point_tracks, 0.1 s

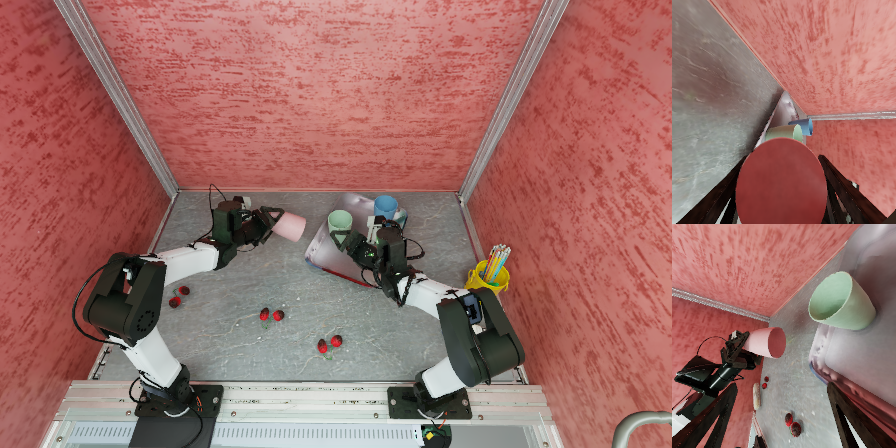R 18 50 887, -68 -32 66, 48 47 74, 94. L -181 -12 947, 56 -31 77, 51 -60 -61, 69. Camera 895, 1 -63 -77
0: (374.4, 258.3, 0.808)
1: (332.4, 232.5, 0.845)
2: (351.2, 249.8, 0.928)
10: (245.3, 233.0, 0.855)
11: (282.2, 210.8, 0.920)
12: (270.8, 228.6, 0.974)

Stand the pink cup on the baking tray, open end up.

0: (372.9, 264.6, 0.779)
1: (337.6, 225.5, 0.797)
2: (342.6, 249.9, 0.887)
10: (259.0, 240.1, 0.817)
11: (293.3, 208.6, 0.856)
12: (291.9, 226.2, 0.914)
